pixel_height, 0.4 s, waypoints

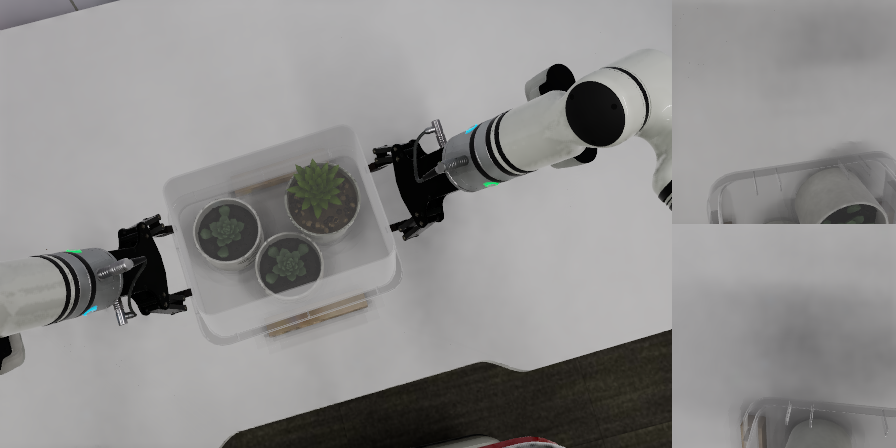R 58 873 243, -49 87 1, 33 19 -93, 64. L -175 865 166, 32 91 28, -29 -19 94, 64. Camera 986, 0 97 24, 100 0 0

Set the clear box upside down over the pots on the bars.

R386197111499499503499 L175263117501501497500
